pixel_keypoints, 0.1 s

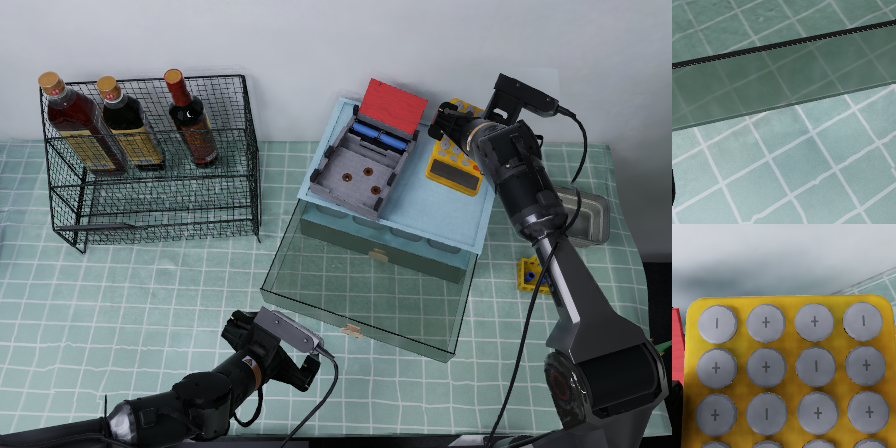R 211 -145 795, 5 -27 96, 92 39 6, 88. L -78 177 794, 33 -16 93, 85 49 -22, 99. Camera 937, 1 -43 -90

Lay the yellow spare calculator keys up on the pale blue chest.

R649387519608379529666407510 L414718504484704501421638504
